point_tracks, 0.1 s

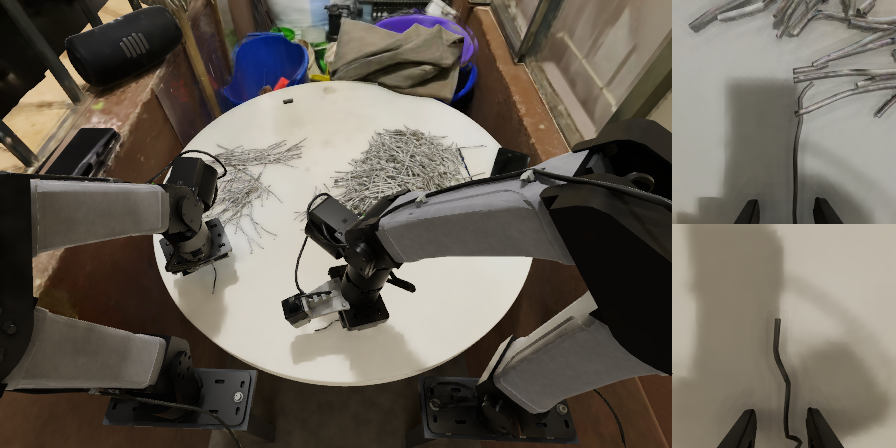R 19 158 580, -17 64 75, -31 -76 58, 32. L -249 64 652, -17 34 92, 87 -38 30, 34. Camera 578, -2 -58 -81
0: (363.3, 280.5, 0.490)
1: (352.4, 331.1, 0.565)
2: (342.4, 303.2, 0.595)
10: (192.0, 238.7, 0.541)
11: (219.7, 251.9, 0.661)
12: (191.8, 263.6, 0.644)

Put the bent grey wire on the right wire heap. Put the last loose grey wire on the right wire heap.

0: (361.9, 280.8, 0.496)
1: (351.2, 330.3, 0.572)
2: (341.1, 302.2, 0.602)
10: (194.0, 238.9, 0.548)
11: (223.0, 252.3, 0.667)
12: (195.6, 264.5, 0.651)
